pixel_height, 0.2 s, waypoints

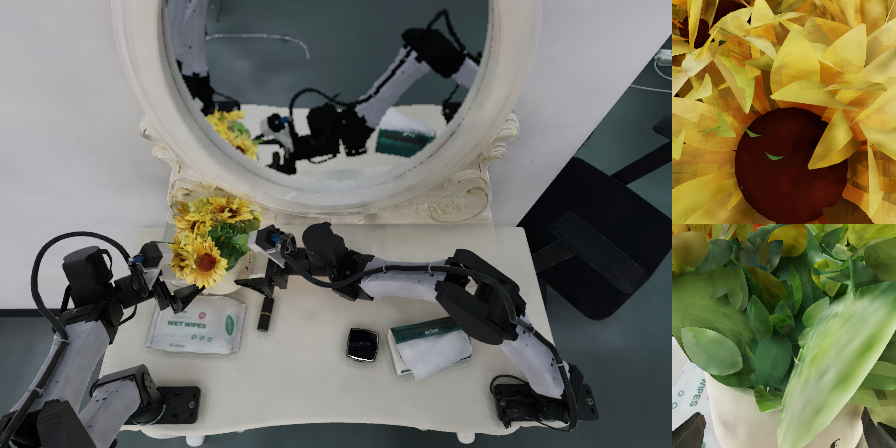R -176 785 352, -98 15 10, 10 -1 99, 91. L -273 766 332, 81 24 53, 54 4 -84, 91. Camera 928, 1 87 49, 100 -1 0

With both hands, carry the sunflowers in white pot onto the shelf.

R256273150499499499501 L210278144489502497501
